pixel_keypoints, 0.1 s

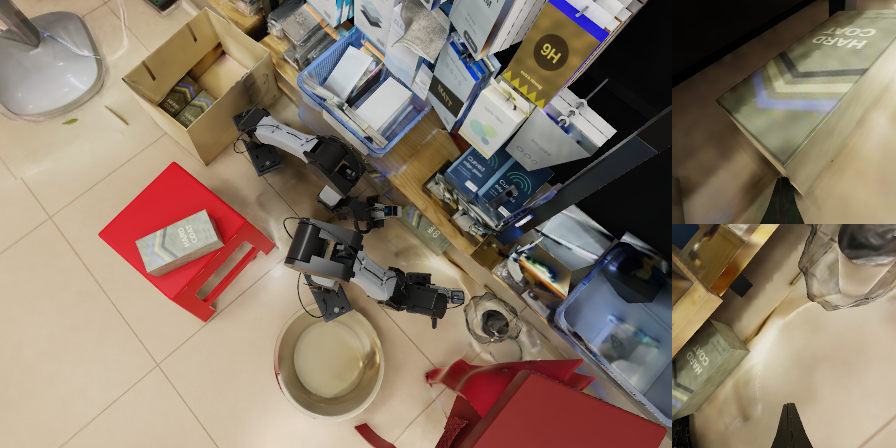R 255 174 1134, 59 1 81, 0 100 -1, 0. L 189 -34 1346, 92 2 39, 0 100 -4, 0. Camera 1304, 0 -28 -96

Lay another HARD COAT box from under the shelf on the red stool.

R575606500 L533494477566513471567503473
